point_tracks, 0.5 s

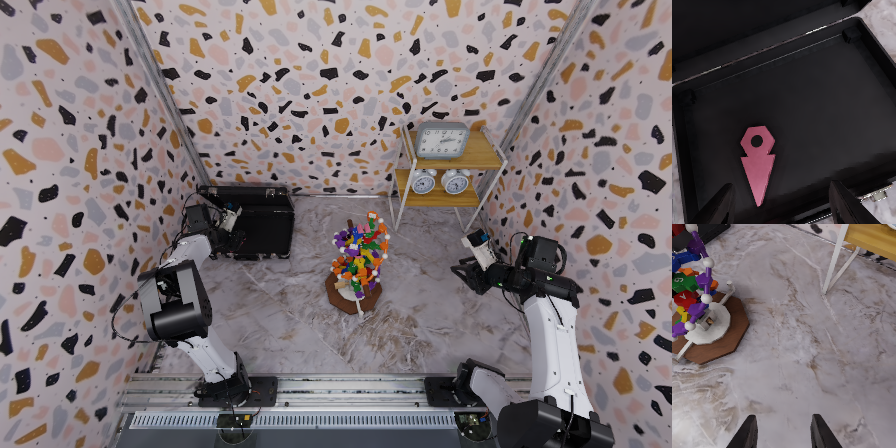R 332 114 745, -46 -8 88, 81 -44 39, 31. L -344 32 953, 15 -7 99, 93 35 -12, 60. Camera 879, 2 -64 -77
0: (504.6, 277.3, 0.639)
1: (453.7, 271.2, 0.735)
2: (465.9, 261.7, 0.755)
10: (215.5, 237.7, 0.834)
11: (246.2, 237.5, 0.948)
12: (225.4, 229.3, 0.957)

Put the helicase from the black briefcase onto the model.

0: (504.6, 277.3, 0.639)
1: (453.6, 271.2, 0.735)
2: (465.9, 261.6, 0.755)
10: (214.2, 242.2, 0.882)
11: (243.6, 240.5, 0.996)
12: (223.1, 235.0, 1.005)
